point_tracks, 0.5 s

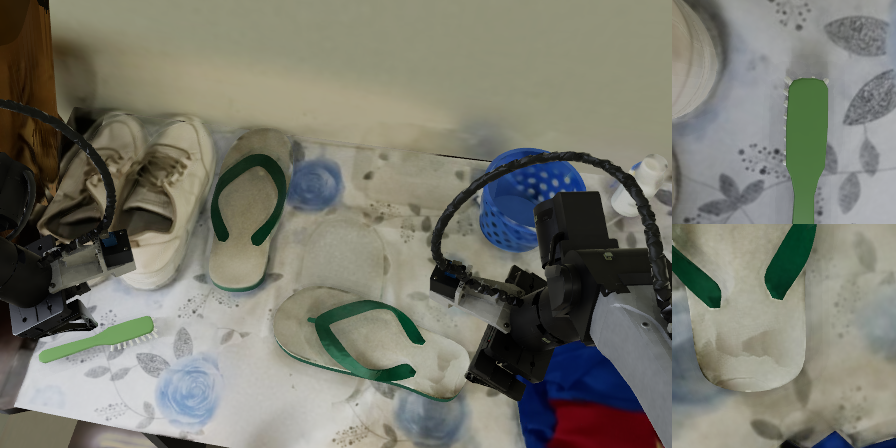R 177 134 735, -28 35 89, 46 -77 45, 93. L -304 99 770, 29 40 87, 36 80 -48, 48. Camera 799, 0 -52 -85
0: (550.2, 317.4, 0.627)
1: (471.9, 383.8, 0.709)
2: (506.6, 300.0, 0.760)
10: (10.9, 273.2, 0.665)
11: (88.4, 331.0, 0.754)
12: (79.0, 282.5, 0.786)

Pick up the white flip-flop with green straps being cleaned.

0: (533.2, 320.5, 0.641)
1: (460.5, 392.1, 0.717)
2: (485.9, 305.9, 0.773)
10: (15.3, 275.3, 0.669)
11: (93.0, 334.5, 0.754)
12: (85.6, 285.8, 0.788)
